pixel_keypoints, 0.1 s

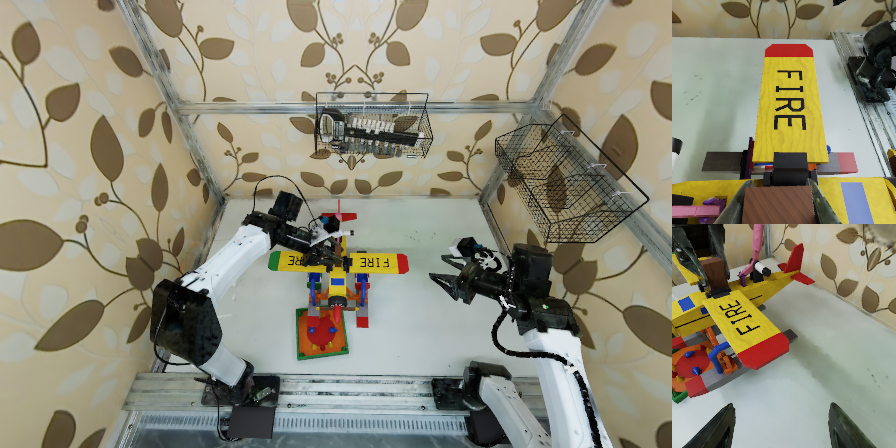R 255 107 674, -68 -20 70, 65 -60 46, 59. L 7 83 740, 87 36 34, -4 74 -68, 32. Camera 871, -2 -64 -77

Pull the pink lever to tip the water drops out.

R654592514595586512611551518 L467507513507534530507525500
